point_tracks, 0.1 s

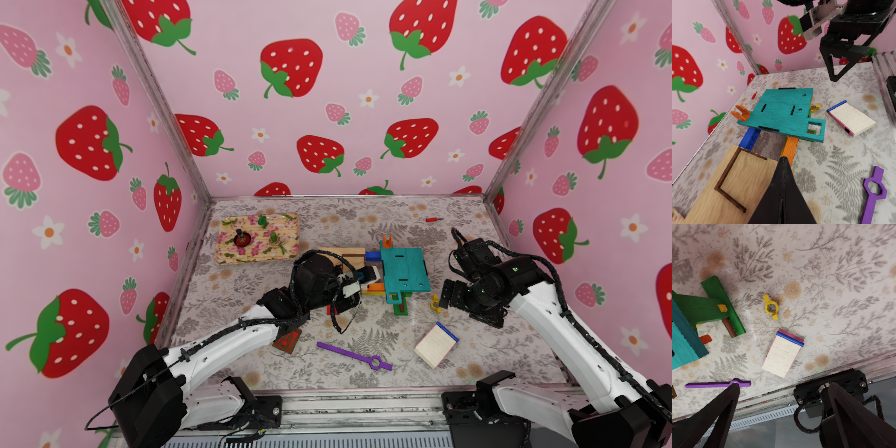R 317 215 745, 2 49 87, 93 32 -20, 93. L 73 147 741, 80 -7 60, 32 89 -33, 0. Camera 893, 0 -63 -78
0: (481.9, 296.1, 0.640)
1: (440.0, 301.2, 0.756)
2: (485.7, 318.3, 0.733)
10: (326.0, 292.7, 0.670)
11: (366.8, 286.5, 0.738)
12: (364.0, 278.9, 0.744)

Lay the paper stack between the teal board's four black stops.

0: (482.4, 305.7, 0.661)
1: (440.0, 315.0, 0.769)
2: (484.2, 339.0, 0.735)
10: (325.9, 292.7, 0.670)
11: (366.7, 286.5, 0.738)
12: (363.9, 278.9, 0.745)
